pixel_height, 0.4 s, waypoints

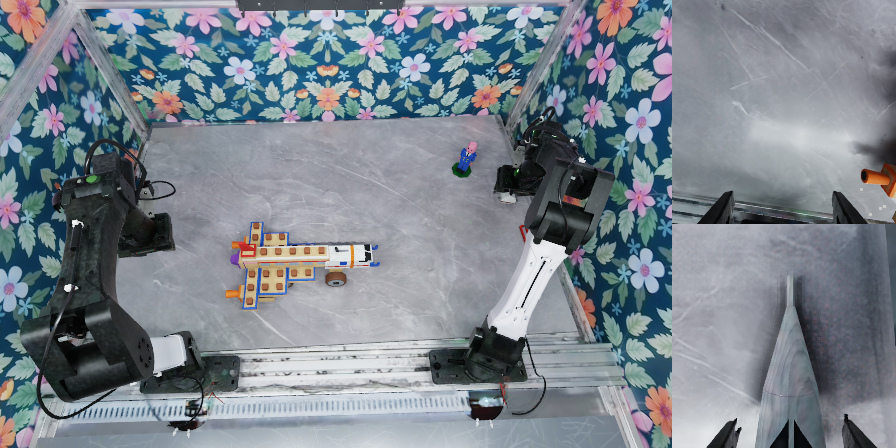R 486 849 620, 3 97 26, 99 1 -16, 61. L -366 704 362, -4 99 13, 98 1 20, 54. Camera 877, 1 86 51, 100 -1 0

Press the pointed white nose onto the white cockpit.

R508192022499500499499 L158248173500500500499
